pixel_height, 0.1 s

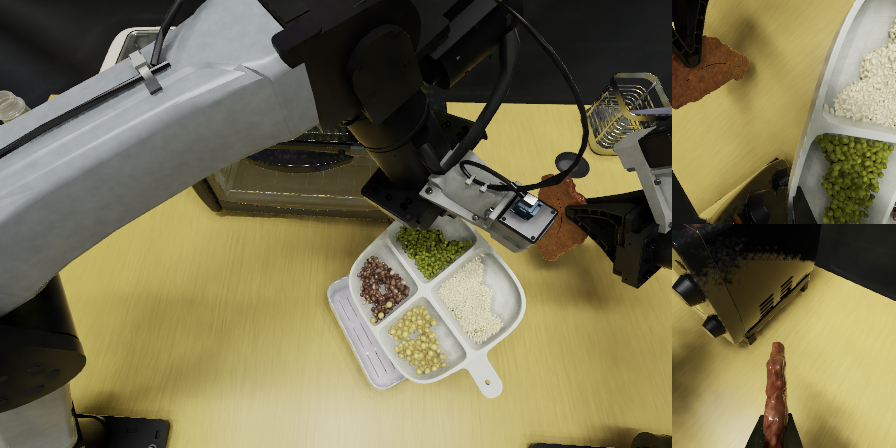R 273 379 210, -48 56 67, 82 2 57, 10. L 109 334 191, 50 86 -4, -63 34 -70, 5. Camera 555, -2 89 46, 100 3 0

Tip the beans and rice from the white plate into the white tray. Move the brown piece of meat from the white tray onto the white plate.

R579211177500500500490 L453205203504505499495
